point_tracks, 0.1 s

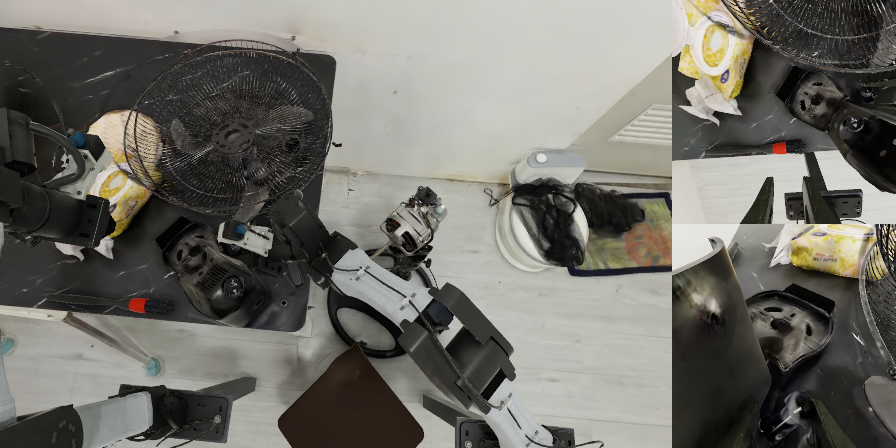R -188 50 794, -87 8 49, 9 -94 33, 37. L -349 2 607, 3 14 99, 98 17 -5, 22. Camera 820, 0 -30 -95
0: (289.8, 246.2, 0.736)
1: (237.3, 264.0, 0.785)
2: (242.3, 235.8, 0.803)
10: (42.0, 211.8, 0.488)
11: (115.5, 227.5, 0.605)
12: (88.5, 222.8, 0.608)

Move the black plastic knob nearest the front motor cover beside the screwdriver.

0: (293.8, 240.6, 0.713)
1: (244.4, 254.7, 0.777)
2: (248.5, 228.0, 0.787)
10: (42.0, 211.8, 0.488)
11: (115.5, 227.6, 0.605)
12: (88.4, 222.8, 0.608)
